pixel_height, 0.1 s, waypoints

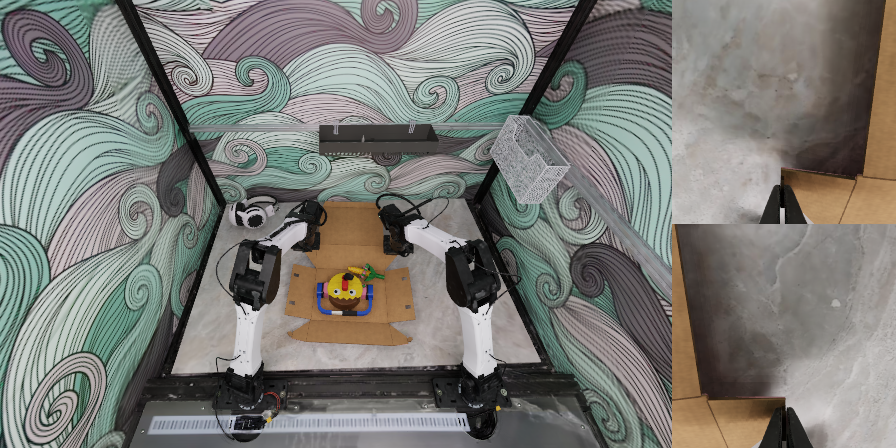R 220 840 580, 15 94 32, 99 -12 -10, 2. L -123 841 600, -11 94 33, 99 11 1, 2. Camera 890, -1 76 65, 100 1 0

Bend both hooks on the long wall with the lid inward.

R398251053500499498539 L304248053498500502540
